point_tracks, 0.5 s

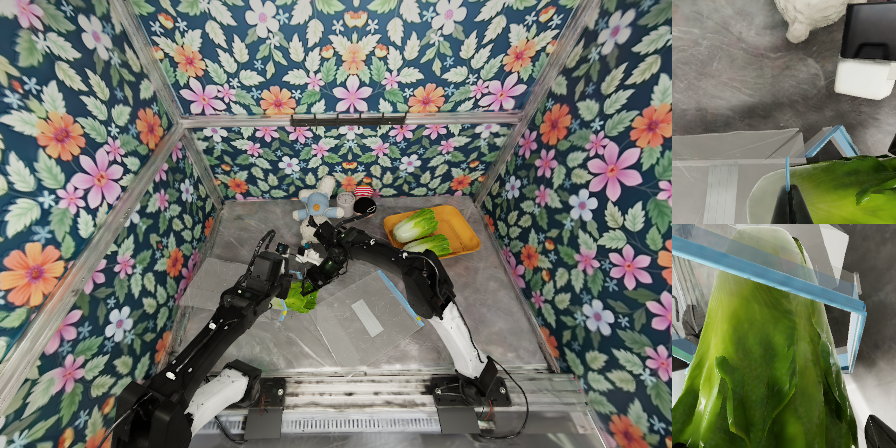R -80 207 864, -60 74 30, 41 -4 91, 85. L -173 159 829, 4 -5 100, 96 29 -2, 1. Camera 890, -1 -64 -77
0: (333.2, 262.6, 0.828)
1: (302.1, 293.6, 0.816)
2: (318.5, 285.0, 0.912)
10: (268.1, 287.5, 0.710)
11: (282.7, 277.2, 0.829)
12: (276.0, 275.2, 0.830)

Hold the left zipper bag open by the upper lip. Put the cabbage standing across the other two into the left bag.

0: (366.6, 262.6, 0.799)
1: (326.4, 282.8, 0.791)
2: (344.0, 284.3, 0.880)
10: (256.4, 273.5, 0.662)
11: (273.6, 264.2, 0.781)
12: (267.0, 262.2, 0.782)
